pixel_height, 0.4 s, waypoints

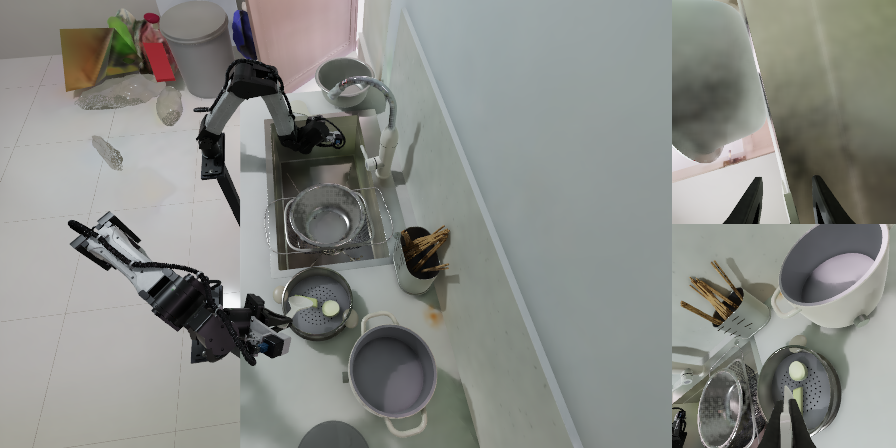R -106 764 192, 81 56 16, -23 56 -80, 4. L -64 1012 1036, 26 26 93, -21 96 -20, 36. Camera 1245, 0 87 49, 100 0 0

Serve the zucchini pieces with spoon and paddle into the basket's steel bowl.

R286322481500500500496 L319121233500499500501
